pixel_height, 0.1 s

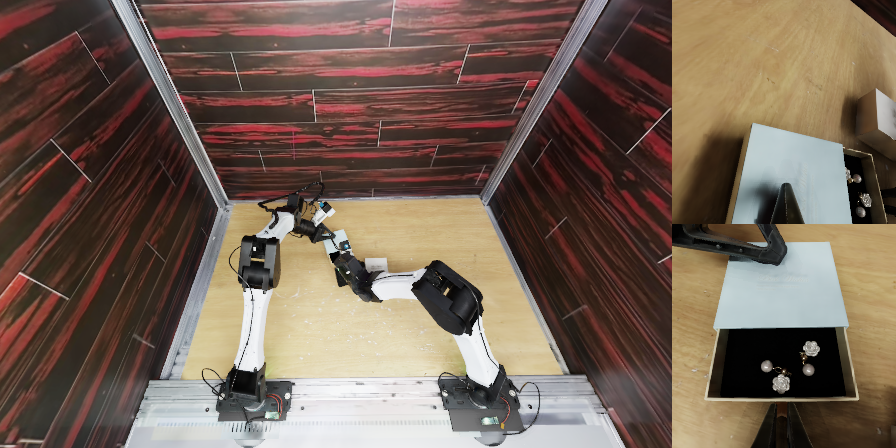R 10 873 511, -24 63 74, 95 1 30, 10. L -35 843 627, 83 55 7, 34 -40 -85, 0. Camera 892, -2 78 63, 100 3 0

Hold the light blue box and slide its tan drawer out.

R347270021498501496498 L331238037498499505500
